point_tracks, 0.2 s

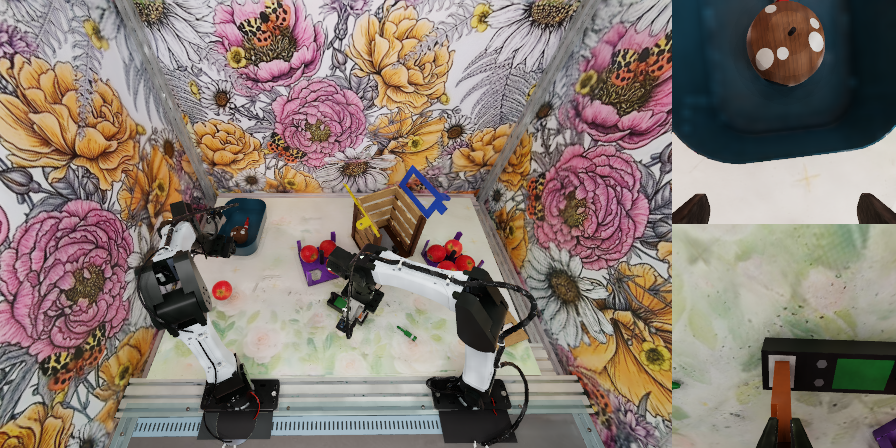R 73 243 831, 1 64 77, -84 -41 35, 8. L -384 84 949, 13 27 95, 98 8 -16, 86. Camera 879, 1 -64 -77
0: (363.5, 287.8, 0.739)
1: (365.1, 309.6, 0.826)
2: (356.8, 304.7, 0.836)
10: (199.9, 241.6, 0.834)
11: (235.9, 250.7, 0.940)
12: (206.5, 247.8, 0.957)

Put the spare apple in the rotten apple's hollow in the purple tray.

0: (364.3, 291.6, 0.750)
1: (366.2, 313.0, 0.836)
2: (360.0, 309.5, 0.844)
10: (191.9, 246.9, 0.802)
11: (232.3, 255.6, 0.902)
12: (204.3, 249.9, 0.930)
